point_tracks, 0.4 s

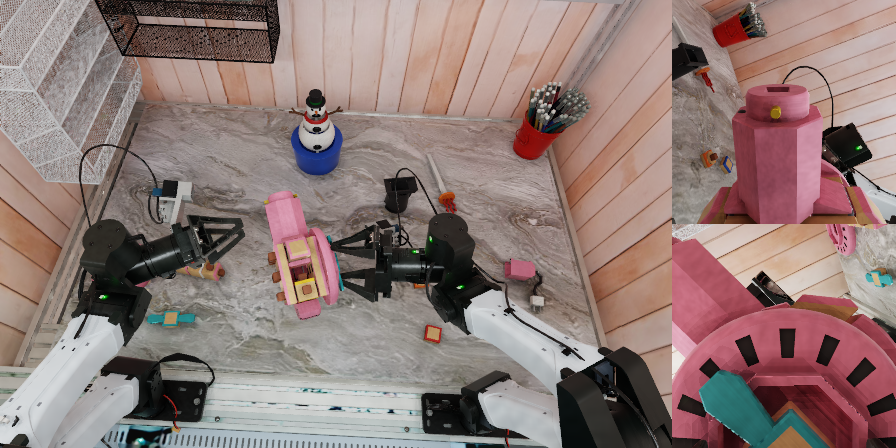R 5 66 702, -99 -2 11, 5 81 58, 69. L -166 10 689, 91 -34 23, 18 -19 -97, 91. Camera 853, 2 -50 -86
0: (410.8, 265.0, 0.689)
1: (337.9, 242.2, 0.677)
2: (340.3, 282.1, 0.728)
10: (163.6, 255.9, 0.661)
11: (234.2, 223.7, 0.635)
12: (237.9, 235.3, 0.742)

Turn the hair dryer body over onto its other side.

0: (410.8, 265.0, 0.689)
1: (338.1, 245.2, 0.680)
2: (340.2, 279.6, 0.724)
10: (183.5, 249.7, 0.670)
11: (253.5, 217.7, 0.642)
12: (255.0, 229.7, 0.750)
